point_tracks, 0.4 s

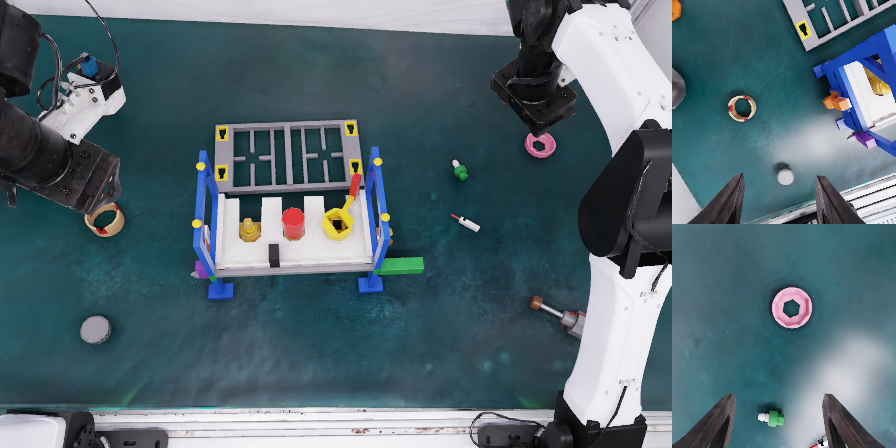R 299 -170 782, 24 28 93, 49 79 -36, 65. L -281 -46 573, 5 19 98, 91 39 -12, 48. Camera 724, 5 -44 -90
0: (537.2, 73.1, 0.670)
1: (509.6, 96.8, 0.798)
2: (543.9, 135.7, 0.767)
10: (21.0, 148.2, 0.455)
11: (116.6, 194.9, 0.568)
12: (66.0, 172.7, 0.577)

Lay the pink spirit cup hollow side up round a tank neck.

0: (555.9, 81.5, 0.714)
1: (525.3, 105.4, 0.841)
2: (554.9, 144.3, 0.809)
10: (1.1, 157.1, 0.446)
11: (100.5, 187.4, 0.565)
12: (41.9, 173.9, 0.566)
